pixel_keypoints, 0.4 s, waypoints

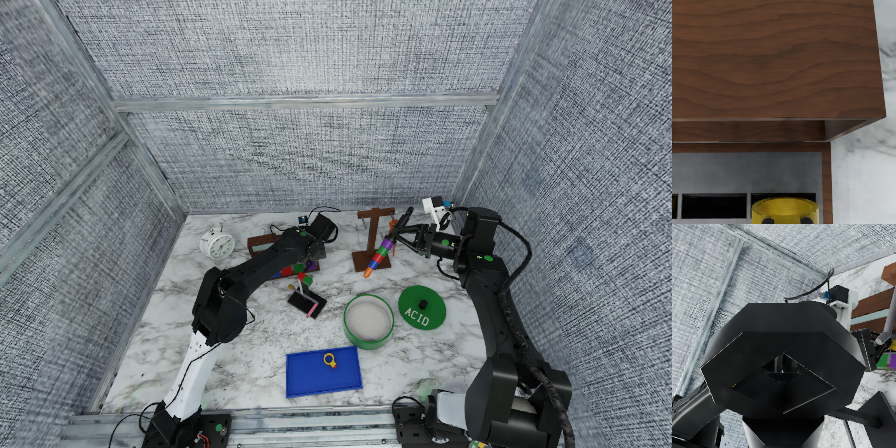R 151 24 675, -89 -23 39, 31 30 90, 20. L -94 98 937, -11 15 98, 97 -18 14, 12. Camera 846, -1 -66 -76

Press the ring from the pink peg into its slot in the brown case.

R611533500560513514561515487 L473541506475544504470546506
